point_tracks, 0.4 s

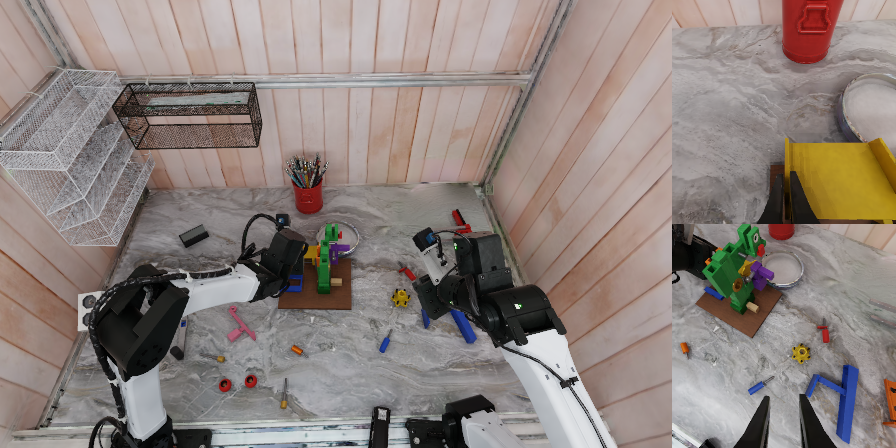R 169 117 700, -33 2 94, 87 -39 31, 19. L -129 73 951, 2 -23 97, 100 2 -2, 3. Camera 858, -1 -63 -77
0: (463.0, 294.0, 0.587)
1: (414.2, 288.3, 0.694)
2: (430.1, 279.4, 0.706)
10: (279.4, 267.1, 0.834)
11: (291.7, 251.4, 0.951)
12: (282.9, 251.2, 0.951)

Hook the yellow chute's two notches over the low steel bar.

0: (463.0, 294.2, 0.587)
1: (414.2, 288.4, 0.694)
2: (430.1, 279.5, 0.706)
10: (279.0, 274.0, 0.848)
11: (289.3, 261.4, 0.967)
12: (281.9, 260.9, 0.966)
